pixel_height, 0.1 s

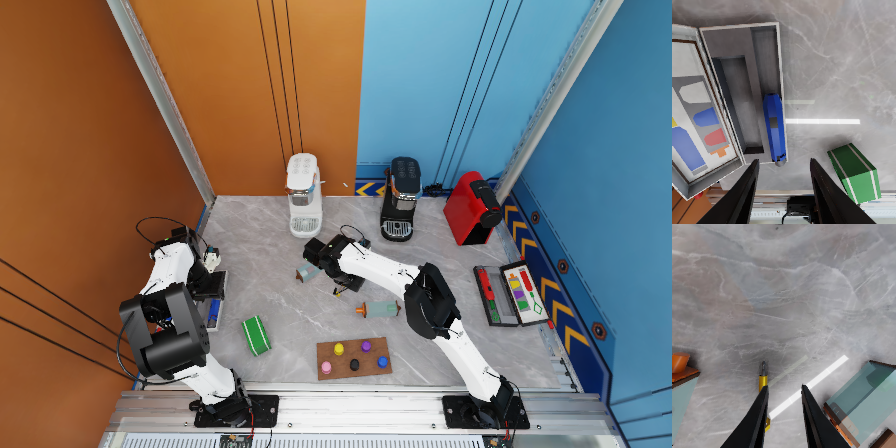R 55 823 471, 31 89 33, 82 -8 -57, 34. L -357 792 392, 2 100 2, 100 -2 0, 52. Camera 877, 0 76 64, 100 0 0

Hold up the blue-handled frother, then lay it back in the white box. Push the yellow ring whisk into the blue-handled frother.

R348275062510502505499 L211299073498493501501
